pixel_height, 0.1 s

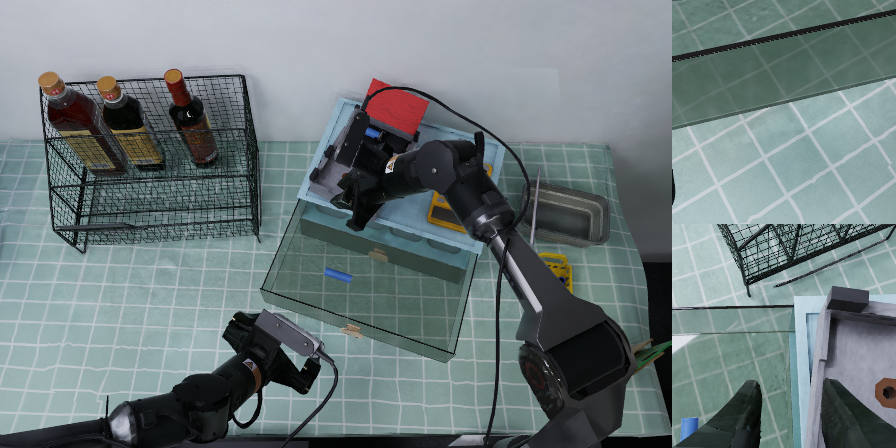R 20 694 381, -55 80 24, 35 -3 94, 25. L -65 797 177, 36 77 54, 84 0 -55, 99. Camera 937, 1 90 43, 100 -1 0

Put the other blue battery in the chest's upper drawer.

R348167252504505498501 L287338140500500500501
